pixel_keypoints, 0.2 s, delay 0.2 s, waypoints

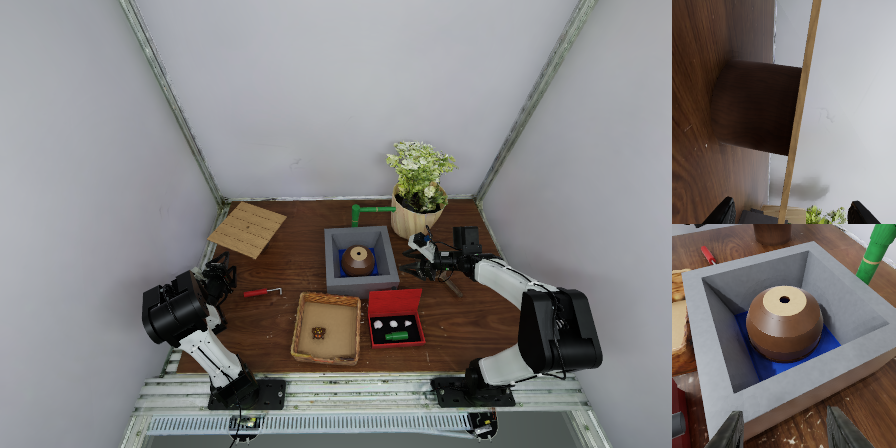R 221 117 849, -82 6 56, 36 -71 60, 54. L -358 128 902, 14 -66 73, -8 -75 -66, 69. Camera 873, -1 -65 -76

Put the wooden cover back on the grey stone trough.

R609556500567571497571539503 L385581541397523525404550537
